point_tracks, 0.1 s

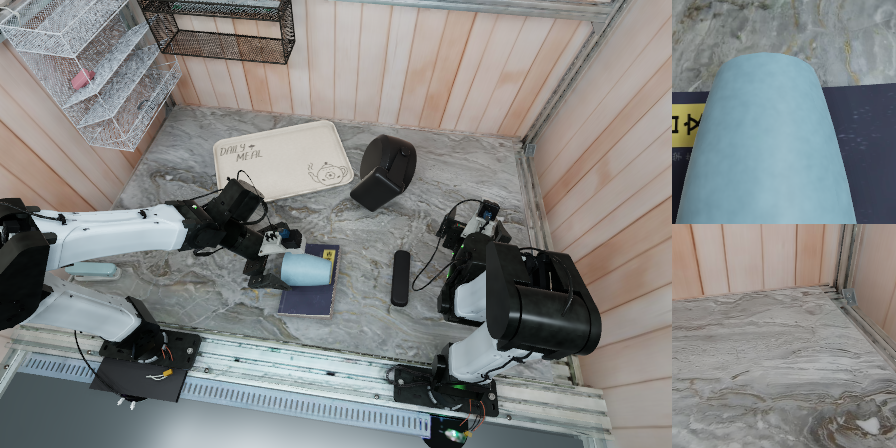R 318 -12 775, 40 -68 62, 91 34 -21, 96. L -98 92 738, 70 47 54, -17 84 -52, 96. Camera 760, 0 -53 -85
0: (467.1, 257.4, 0.700)
1: (450.6, 210.2, 0.787)
2: (501.4, 227.4, 0.762)
10: (244.1, 242.1, 0.674)
11: (284.3, 291.6, 0.708)
12: (296.9, 243.4, 0.768)

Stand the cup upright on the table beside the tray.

10: (249.7, 244.7, 0.684)
11: (290.1, 291.9, 0.722)
12: (300.3, 243.9, 0.780)
